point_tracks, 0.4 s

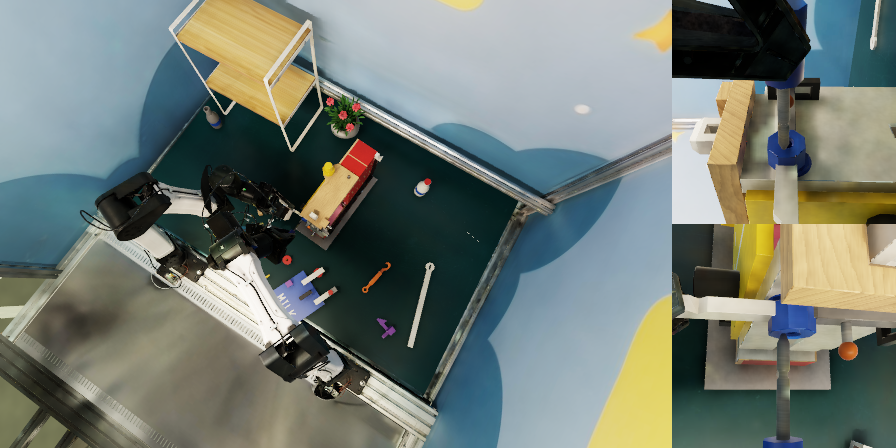R -132 32 848, 51 -21 83, 78 51 -35, 13. L -133 -47 875, 93 35 -8, 1 22 98, 10. Camera 1007, 1 -21 -98
0: (256.2, 247.8, 0.748)
1: (283.6, 232.6, 0.853)
2: (292.3, 238.9, 0.842)
10: (250.5, 193.3, 0.885)
11: (289.9, 209.0, 0.889)
12: (288.3, 206.1, 0.860)

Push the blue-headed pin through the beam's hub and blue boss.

0: (257.0, 248.5, 0.748)
1: (286.1, 235.5, 0.852)
2: (291.4, 239.3, 0.845)
10: (250.5, 193.8, 0.886)
11: (289.6, 209.2, 0.887)
12: (288.5, 207.3, 0.867)
